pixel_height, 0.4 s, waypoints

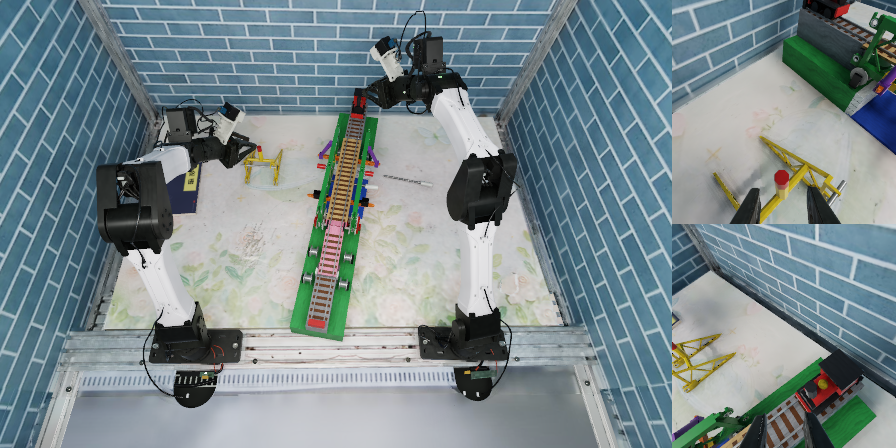R 102 646 761, -68 51 52, 68 18 71, 24. L -217 751 669, 69 45 57, 66 -6 -75, 30. Camera 890, 2 87 49, 100 -2 0

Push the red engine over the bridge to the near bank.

R367088231524486504499 L248144140499500500501
